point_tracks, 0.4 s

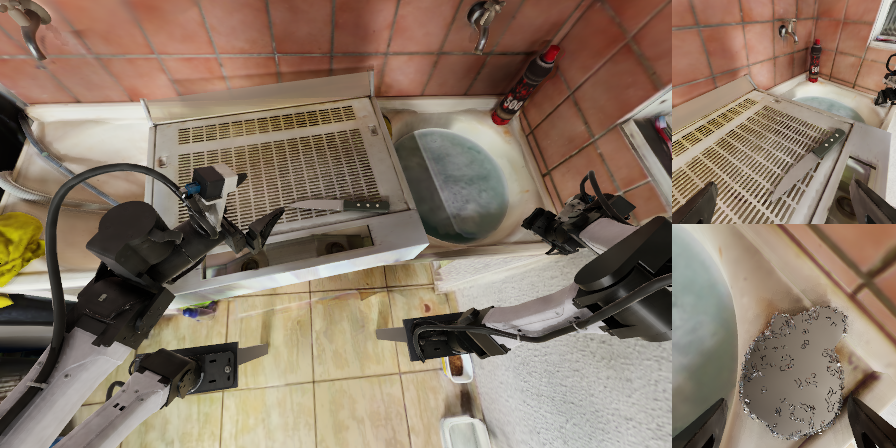R 576 16 771, 25 -4 97, 78 59 -18, 81. L -132 -49 468, 67 -58 47, 73 65 -23, 91. Camera 722, 5 -37 -93
0: (563.8, 232.7, 0.655)
1: (524.1, 219.1, 0.780)
2: (557.0, 240.4, 0.762)
10: (195.1, 237.7, 0.411)
11: (281.0, 216.2, 0.455)
12: (238.1, 175.7, 0.481)

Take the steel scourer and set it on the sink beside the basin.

0: (586.5, 224.8, 0.569)
1: (540.7, 208.1, 0.693)
2: (578.6, 232.1, 0.674)
10: (195.0, 237.8, 0.411)
11: (281.0, 216.4, 0.455)
12: (237.9, 175.7, 0.480)
